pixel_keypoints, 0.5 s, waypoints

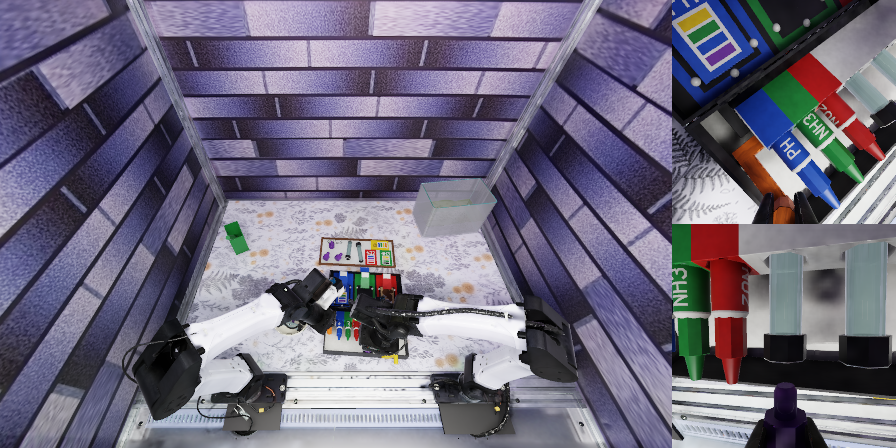R 93 346 762, -24 66 72, 96 28 7, 21. L -19 290 806, 45 51 74, 72 28 -63, 14. Camera 886, 0 -65 -76

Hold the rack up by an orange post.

R548656510528678510538681509 L472629499496649504491643493
